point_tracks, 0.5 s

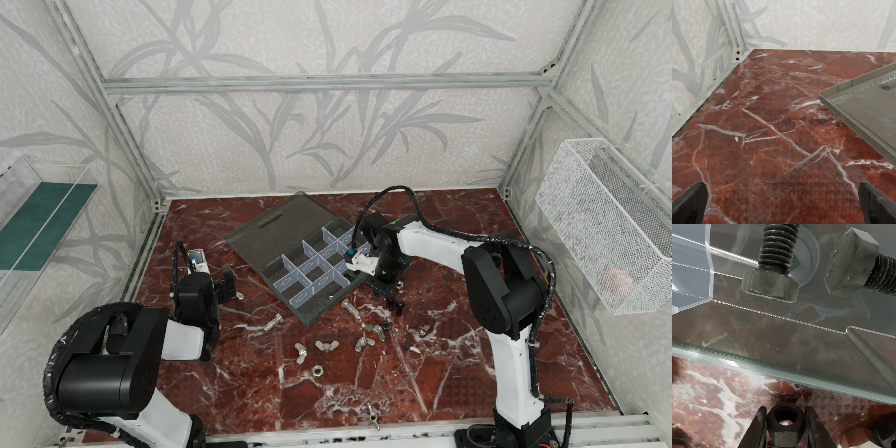R 112 175 912, -9 64 76, 55 -60 57, 22. L -327 127 875, -31 -42 85, 95 -18 26, 93. Camera 816, 0 -67 -74
0: (388.9, 266.2, 0.820)
1: (375.3, 297.6, 0.900)
2: (383.3, 285.9, 0.924)
10: (203.8, 305.3, 0.773)
11: (227.4, 270.3, 0.889)
12: (179.8, 280.5, 0.860)

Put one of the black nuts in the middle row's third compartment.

0: (381.0, 239.7, 0.777)
1: (365.8, 267.3, 0.870)
2: (370.4, 262.1, 0.881)
10: (203.8, 305.3, 0.773)
11: (227.4, 270.3, 0.889)
12: (179.8, 280.4, 0.860)
